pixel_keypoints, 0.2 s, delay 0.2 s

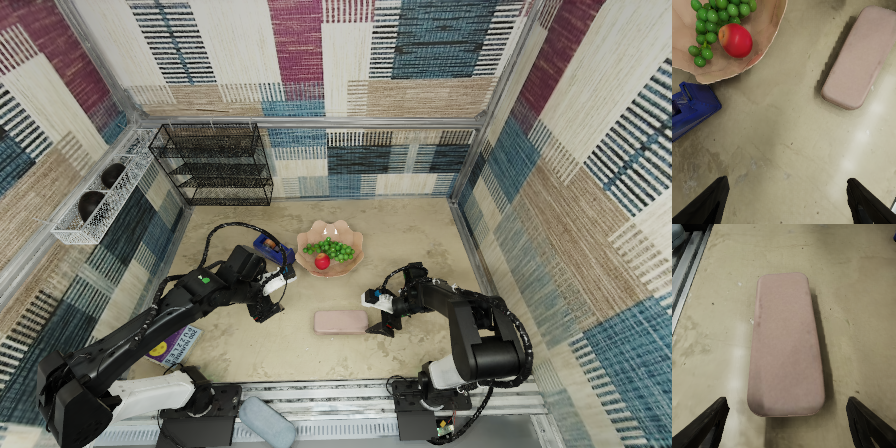R 100 279 853, -78 41 47, 3 -73 69, 84. L -169 194 778, 38 29 88, 44 78 -45, 84. Camera 895, -1 -64 -77

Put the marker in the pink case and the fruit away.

R572629529535664511532619499 L451611588477657550473602571
